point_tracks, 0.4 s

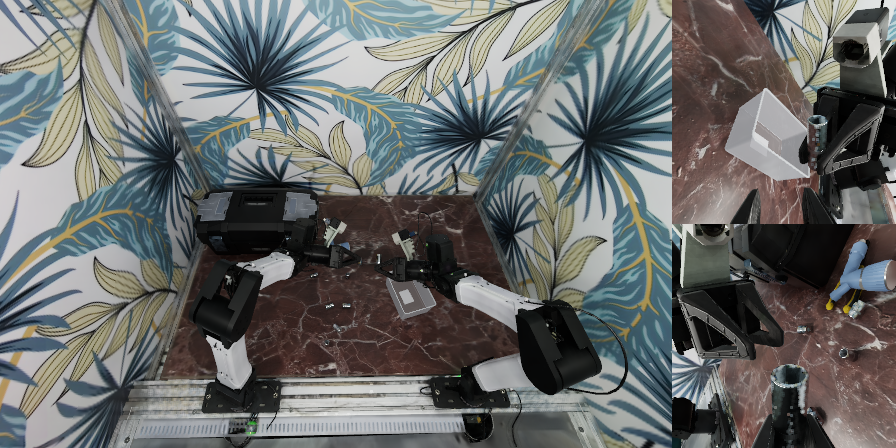R 131 132 833, -88 1 47, 47 14 87, 15. L 57 106 849, 96 14 24, 25 -5 -97, 26. Camera 896, 1 -61 -79
0: (420.8, 270.6, 0.776)
1: (377.7, 268.1, 0.817)
2: (381.6, 268.1, 0.848)
10: (316.3, 254.3, 0.820)
11: (357.3, 259.3, 0.827)
12: (352.4, 258.1, 0.872)

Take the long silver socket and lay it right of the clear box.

0: (433.9, 262.1, 0.784)
1: (393.9, 266.9, 0.848)
2: (396.9, 266.6, 0.864)
10: (317.0, 249.5, 0.819)
11: (357.8, 260.0, 0.833)
12: (347.0, 253.4, 0.904)
